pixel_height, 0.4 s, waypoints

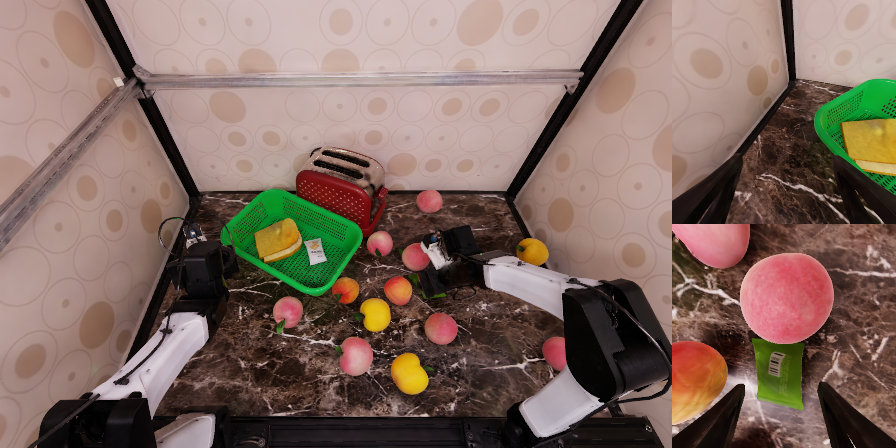R 268 751 419, -15 91 38, 93 0 36, 74. L -329 623 412, -49 42 77, 87 14 48, 91. Camera 800, 0 77 64, 100 0 0

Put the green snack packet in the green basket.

R433282047499499500501 L202257177
